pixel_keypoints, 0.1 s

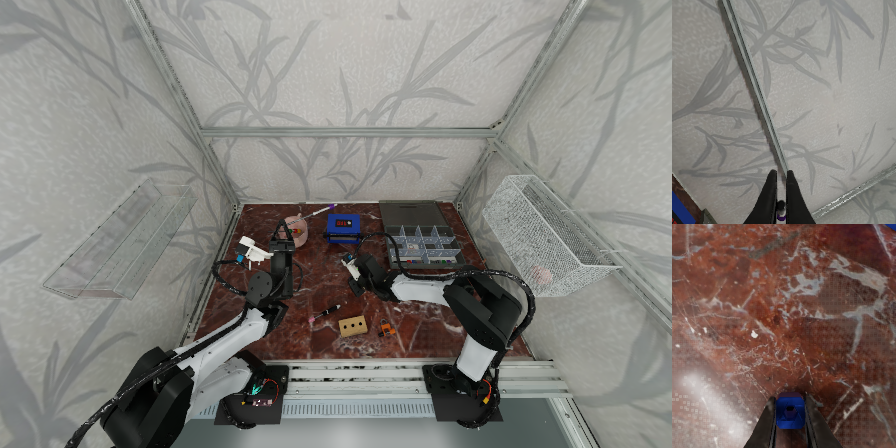R 61 215 832, -42 14 90, 76 -49 43, 18. L -152 0 599, -8 -94 32, 27 -33 -90, 5. Camera 798, -1 -63 -77

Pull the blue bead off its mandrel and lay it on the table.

R532588504514584510518580500 L446564500447499506446501494
